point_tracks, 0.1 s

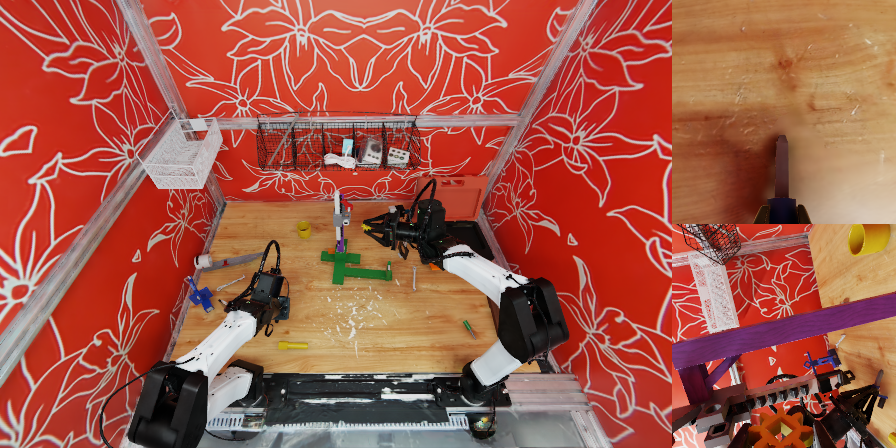R 95 9 810, -92 -12 37, 14 79 60, 32. L -188 266 886, 2 21 98, 100 4 -3, 15. Camera 881, -1 -65 -76
0: (409.0, 232.5, 0.766)
1: (367.3, 220.1, 0.795)
2: (368.5, 233.8, 0.826)
10: (268.7, 308.9, 0.768)
11: (283.8, 305.9, 0.885)
12: (273.1, 305.4, 0.886)

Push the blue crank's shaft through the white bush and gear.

0: (409.3, 227.7, 0.738)
1: (365.9, 217.9, 0.758)
2: (365.8, 222.7, 0.773)
10: (268.7, 309.0, 0.768)
11: (281.5, 305.8, 0.885)
12: (275.4, 305.5, 0.886)
